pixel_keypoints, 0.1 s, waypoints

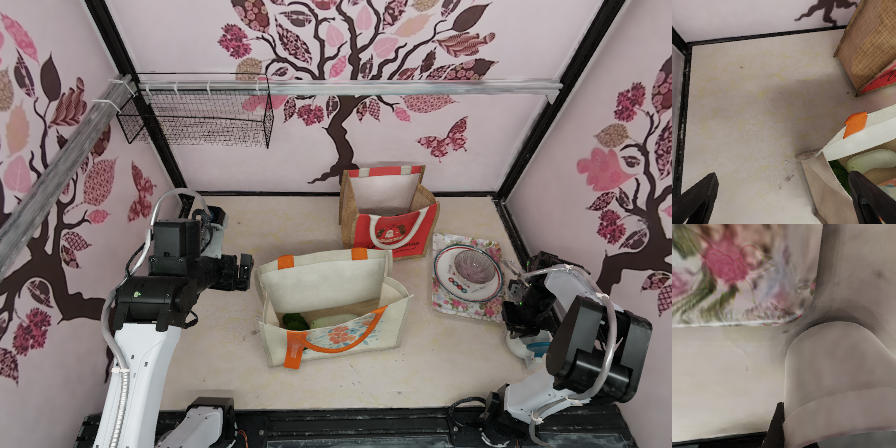R 457 282 862, -2 76 65, 98 13 -13, 7. L -226 76 696, 10 -10 99, 99 12 -8, 95. Camera 896, 2 -64 -77

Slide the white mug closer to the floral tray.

R694626496662663500688670495 L362577499420560499364549500
